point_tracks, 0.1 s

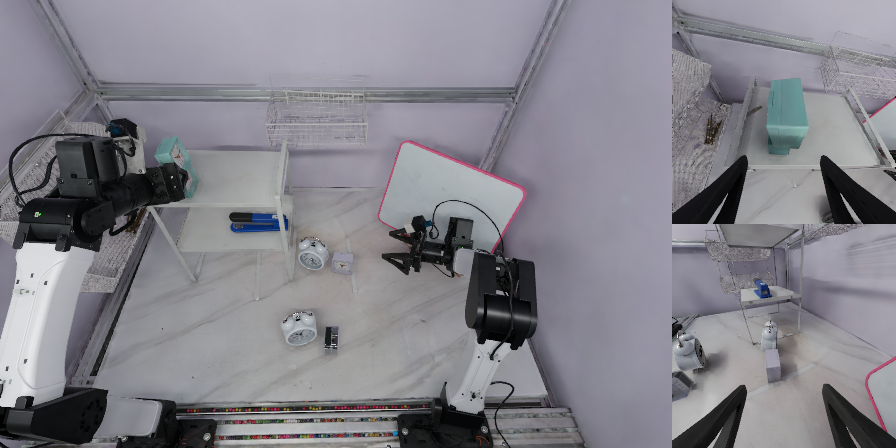R 149 58 921, -93 -15 34, 35 -69 64, 77. L -336 -91 666, 6 -34 94, 99 -10 -10, 75. Camera 879, 1 -64 -77
0: (436.1, 253.2, 0.881)
1: (386.3, 258.7, 0.891)
2: (394.9, 232.7, 0.952)
10: (125.4, 193.5, 0.553)
11: (187.8, 174.9, 0.661)
12: (142.4, 180.4, 0.671)

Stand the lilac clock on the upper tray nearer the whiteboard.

0: (417.4, 258.6, 0.930)
1: (371.4, 267.6, 0.923)
2: (376.3, 240.6, 0.989)
10: (127.0, 225.4, 0.555)
11: (193.6, 205.0, 0.659)
12: (149.0, 203.4, 0.673)
